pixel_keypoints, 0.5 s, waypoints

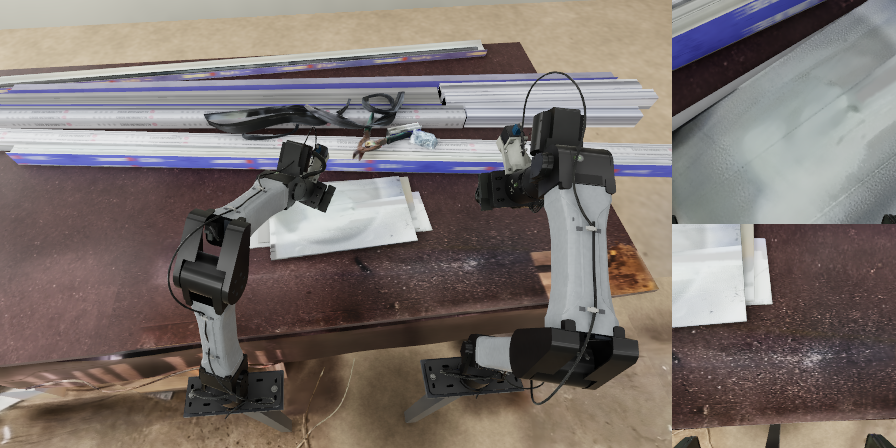R 321 -57 743, -2 6 100, 100 -6 2, 76. L -59 -91 993, 24 -7 97, 89 42 -19, 91. Camera 970, -1 -53 -84

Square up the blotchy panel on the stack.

R693441500636459500686455500 L460479535493512518469463533
